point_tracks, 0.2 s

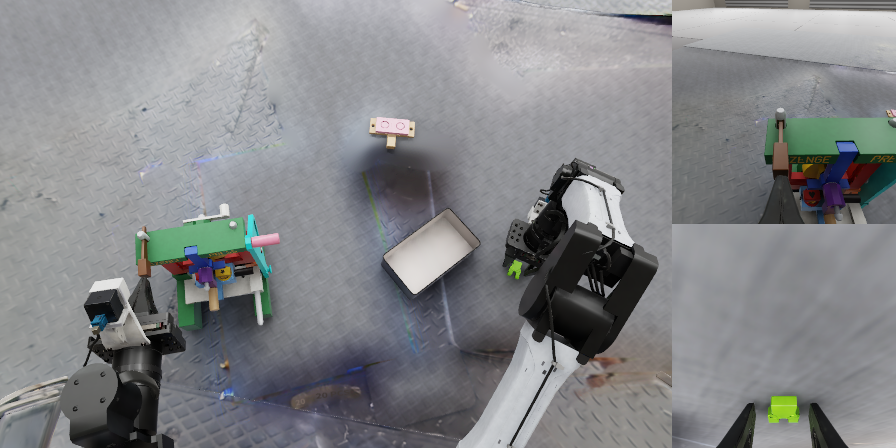R 352 82 892, -11 57 82, 90 40 -16, 40. L -264 88 634, -16 -80 58, 99 -15 7, 0. Camera 875, 0 -36 -93
0: (547.6, 231.8, 0.794)
1: (502.5, 259.7, 0.896)
2: (532.4, 272.6, 0.887)
10: (136.5, 373.3, 0.564)
11: (151.8, 286.4, 0.635)
12: (137.1, 288.7, 0.633)

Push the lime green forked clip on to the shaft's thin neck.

0: (548.9, 229.6, 0.793)
1: (504.0, 256.5, 0.898)
2: (533.8, 269.6, 0.888)
